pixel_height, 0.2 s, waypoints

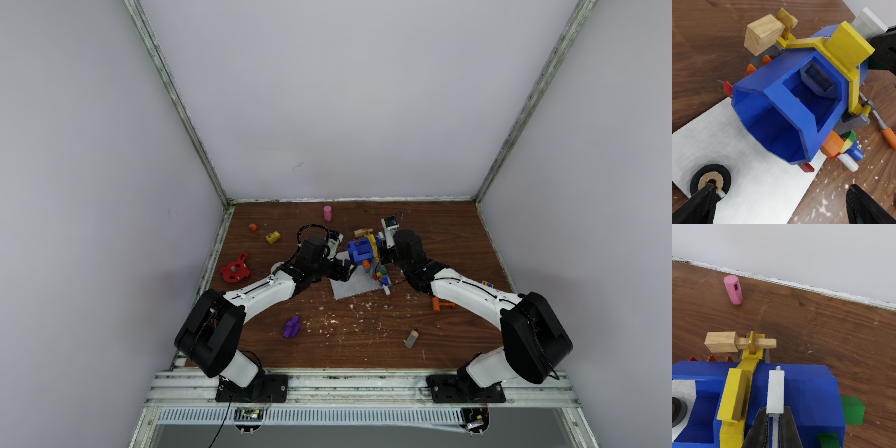R 147 729 530, -24 48 84, 96 -1 28, 9. L 12 773 475, 62 59 51, 77 -36 -53, 87. Camera 910, -1 77 64, 100 2 0

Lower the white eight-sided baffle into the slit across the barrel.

R384243173501500501491 L344263137500500500499
